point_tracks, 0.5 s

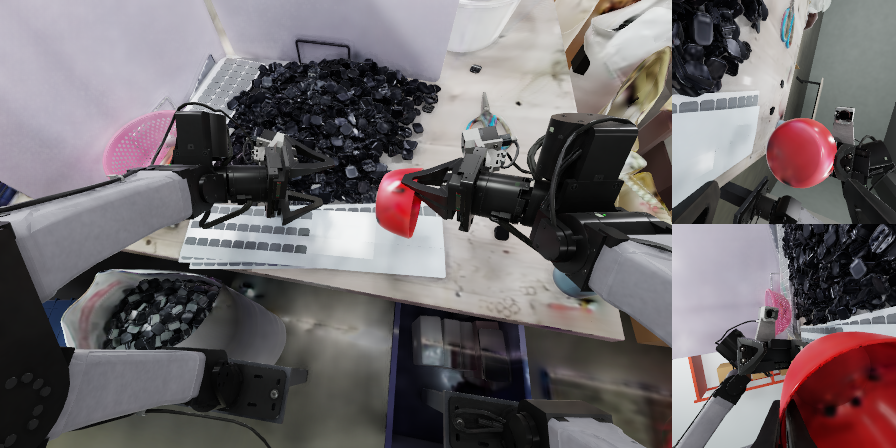R 109 -61 424, -83 -25 50, 30 56 77, 5. L -27 -68 489, 95 -5 30, 22 -57 -79, 92. Camera 553, -8 -44 -90
0: (505.0, 198.6, 0.364)
1: (411.0, 175.6, 0.414)
2: (412.8, 187.3, 0.434)
10: (244.4, 184.2, 0.453)
11: (326.4, 158.4, 0.445)
12: (314.4, 204.2, 0.534)

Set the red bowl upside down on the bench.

0: (510.4, 194.1, 0.343)
1: (411.1, 162.7, 0.376)
2: (410.2, 172.5, 0.393)
10: (277.2, 191.7, 0.447)
11: (355.1, 157.2, 0.396)
12: (356.0, 200.9, 0.495)
